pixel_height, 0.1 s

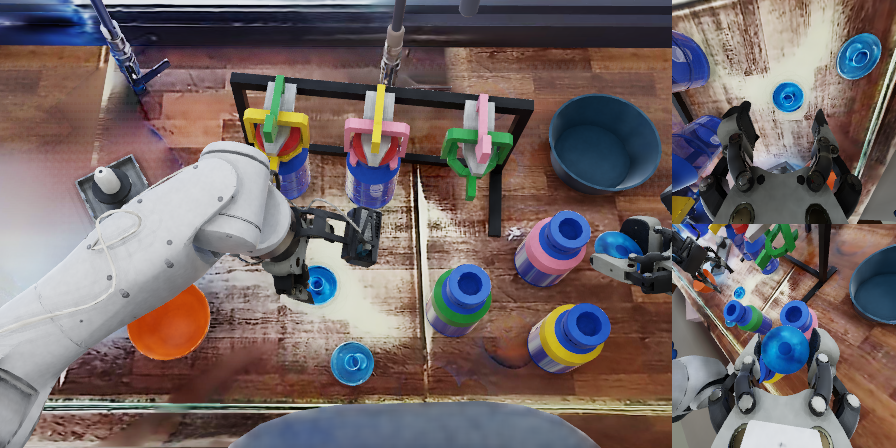R 334 723 268, -67 57 49, 72 33 61, 63. L -34 822 275, 32 95 2, -12 5 -99, 77. Camera 893, 0 92 38, 100 0 0

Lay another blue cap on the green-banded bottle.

R609250165508498493490 L310269069499506511500
